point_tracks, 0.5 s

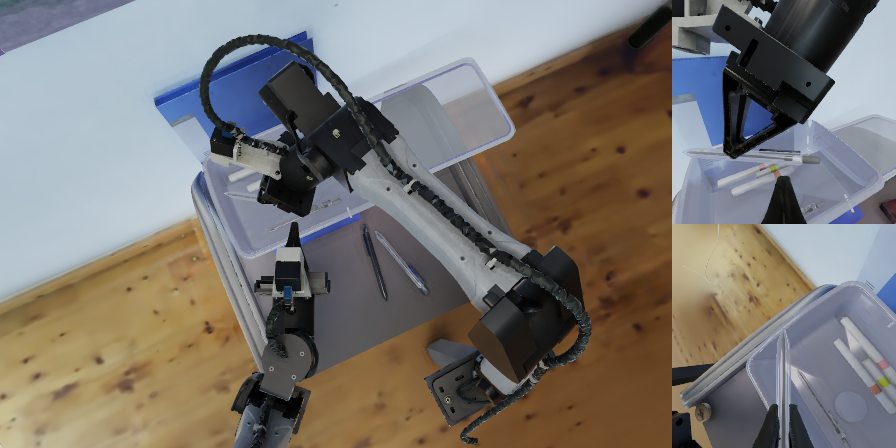R -100 -41 712, -57 30 76, 18 -86 47, 9. L -58 10 703, 0 -98 21, 100 0 1, 0. Camera 864, 0 -17 -98
0: (310.4, 161.9, 0.620)
1: (262.9, 203.8, 0.705)
2: (267.9, 186.6, 0.718)
10: (293.2, 318.6, 0.678)
11: (301.8, 231.5, 0.704)
12: (287.5, 231.4, 0.703)

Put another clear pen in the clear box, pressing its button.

0: (319.4, 152.5, 0.721)
1: (285.6, 194.1, 0.812)
2: (281.5, 183.1, 0.816)
10: (211.9, 311.8, 0.684)
11: (227.6, 225.9, 0.707)
12: (213.5, 225.1, 0.707)
